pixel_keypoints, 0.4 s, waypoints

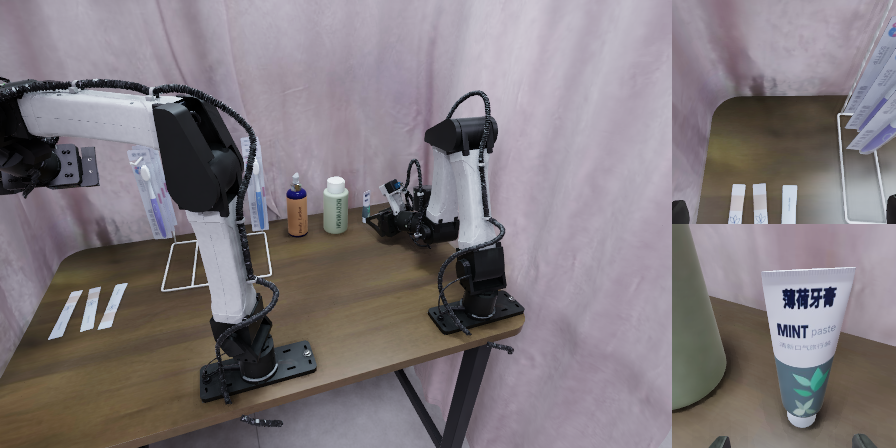R 117 -20 1074, -69 -13 72, 71 -34 62, 56. L -489 -83 661, -27 9 96, 95 -14 28, 94. Camera 559, 0 -86 -50

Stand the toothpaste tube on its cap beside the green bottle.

R592472407545480409557456402 L196406500
